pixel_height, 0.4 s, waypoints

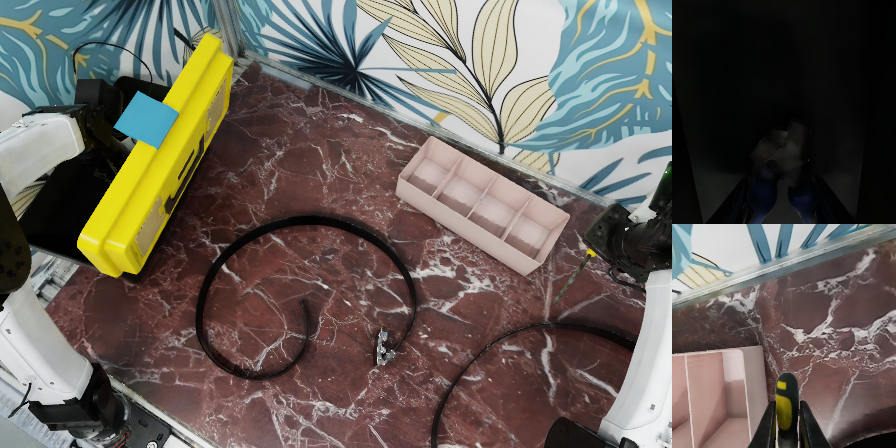R 414 629 260, 18 89 41, 73 16 -67, 15. L -365 721 422, 7 98 19, 94 -1 -33, 45. Camera 748, -1 91 42, 100 1 0

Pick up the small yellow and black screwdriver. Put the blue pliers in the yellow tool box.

R603241118500500500485 L151183026500500500525
